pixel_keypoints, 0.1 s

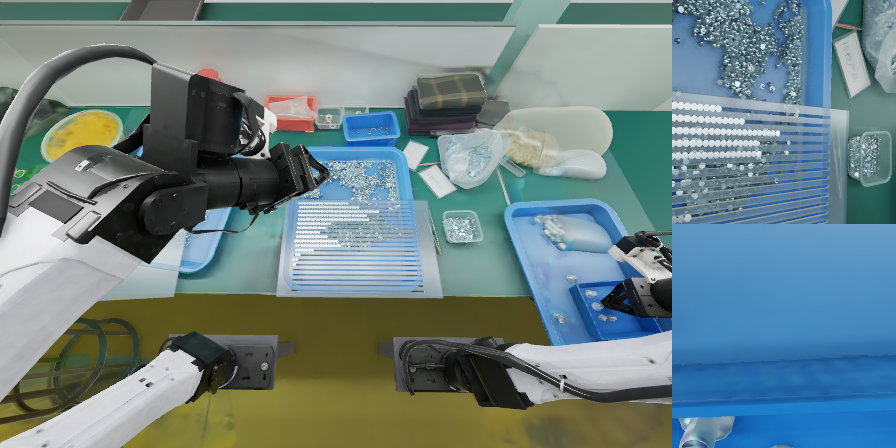R 567 161 507, -2 41 91, 100 1 2, 21. L -45 -67 398, 56 -15 82, 77 -29 -57, 62. Camera 559, 0 -41 -91

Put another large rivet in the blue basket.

R854608487768620489791621488 L408439500492421497454452504
